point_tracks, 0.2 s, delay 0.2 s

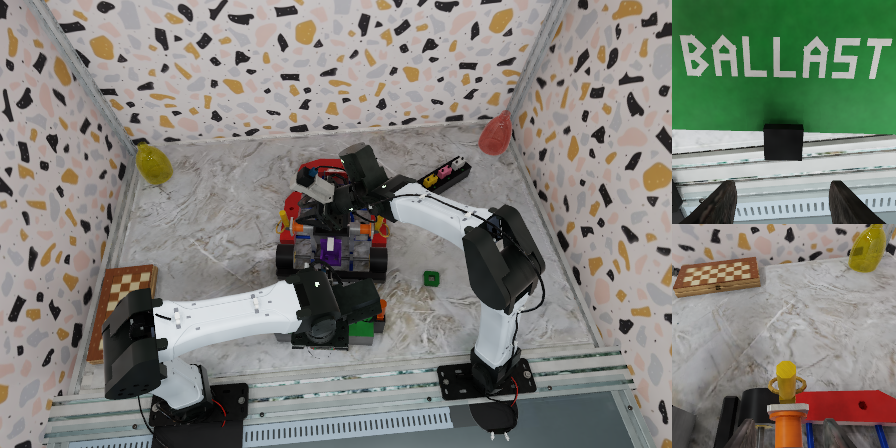R -75 -26 894, -87 23 44, 6 -83 55, 41. L -28 225 800, 0 44 90, 100 3 -2, 56. Camera 910, -2 -54 -84
0: (349.8, 198.5, 0.841)
1: (300.7, 223.8, 0.877)
2: (303.6, 201.3, 0.911)
10: (319.8, 323.5, 0.692)
11: (341.2, 337.5, 0.799)
12: (303.0, 336.2, 0.800)

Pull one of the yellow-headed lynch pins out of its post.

0: (349.8, 198.6, 0.841)
1: (300.8, 223.7, 0.878)
2: (303.7, 201.6, 0.911)
10: (319.7, 323.5, 0.690)
11: (341.3, 335.9, 0.798)
12: (303.7, 334.4, 0.800)
